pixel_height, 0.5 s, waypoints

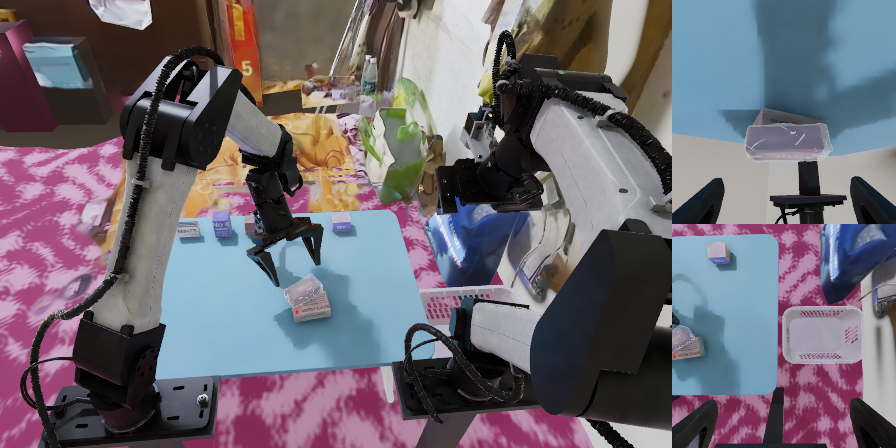R 220 381 473, -5 90 44, 99 0 10, 92. L -53 576 509, 35 82 -46, 79 1 61, 89. Camera 649, 3 67 74, 100 -4 0

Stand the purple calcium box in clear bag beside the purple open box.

R471207268500500500499 L299285043500500500505
